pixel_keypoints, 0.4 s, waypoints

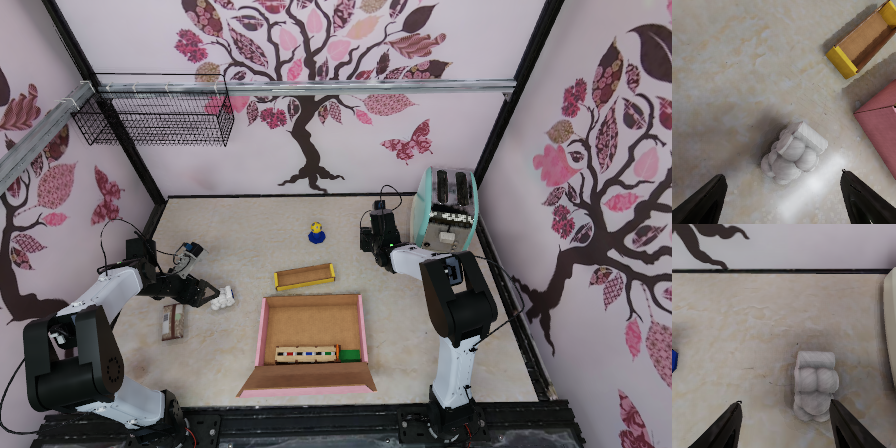R 121 29 1027, -6 -20 98, 100 -4 5, 64. L -354 173 898, 48 23 84, 82 21 -53, 84. Camera 879, 0 -65 -76

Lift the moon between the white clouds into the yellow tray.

R552527500532509503562512496 L326601493381615478362584493
